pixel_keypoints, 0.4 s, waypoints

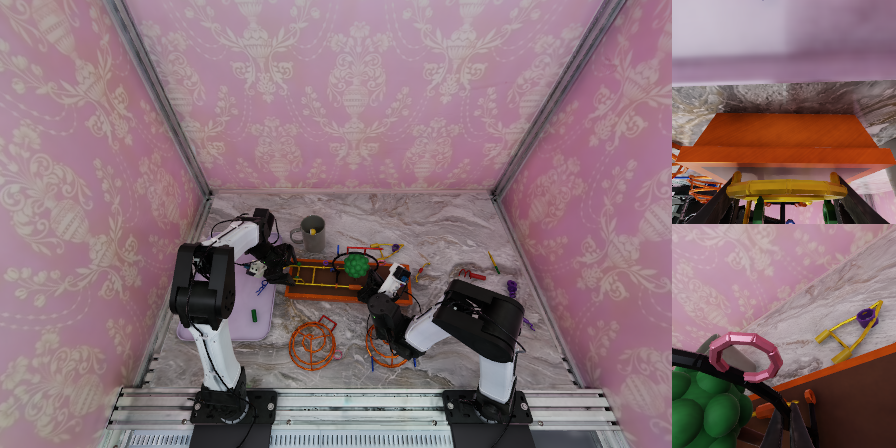R 107 147 890, -10 -64 76, 81 39 43, 6. L -132 151 931, 49 57 66, 5 -78 63, 65. Camera 882, 0 -63 -78

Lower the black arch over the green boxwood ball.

R546627502535574504539576500 L433544501461558496457590503
